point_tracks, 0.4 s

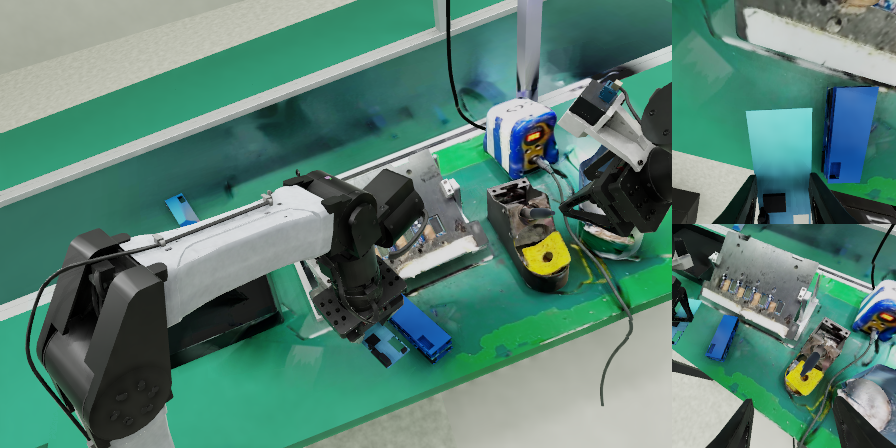R 281 -38 618, -43 12 90, 63 -67 39, 60. L 43 137 727, 16 62 77, 80 -53 26, 38. Camera 710, -23 -66 -72
0: (689.8, 168.4, 0.511)
1: (567.0, 214.1, 0.603)
2: (598.9, 168.5, 0.634)
10: (356.0, 277.6, 0.635)
11: (385.0, 314.1, 0.735)
12: (350.6, 339.6, 0.719)

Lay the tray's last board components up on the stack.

0: (699.6, 154.6, 0.513)
1: (572.5, 202.0, 0.600)
2: (601.0, 156.7, 0.635)
10: (357.7, 273.0, 0.629)
11: (381.7, 311.9, 0.728)
12: (354.1, 333.0, 0.715)
